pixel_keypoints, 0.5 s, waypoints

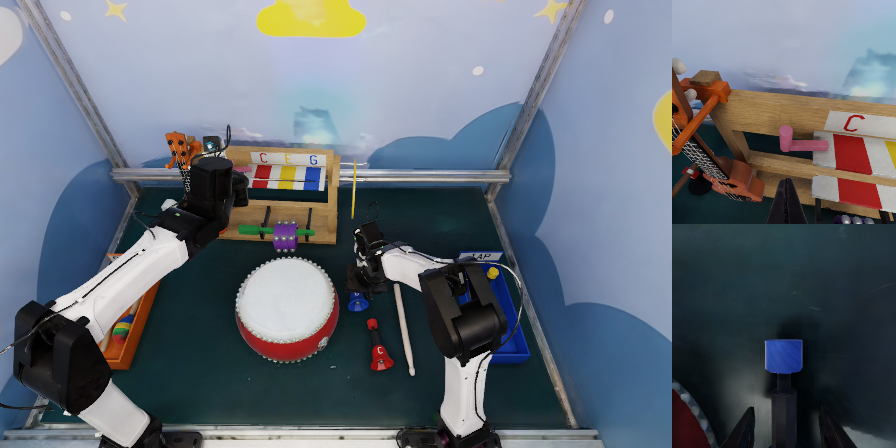R 51 163 996, -28 39 88, 96 11 26, 45. L -242 -104 836, -12 -50 86, 99 -8 9, 0. Camera 893, 1 -64 -77

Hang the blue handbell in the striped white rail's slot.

R535574502506590501531593503 L383466500396429500387430500
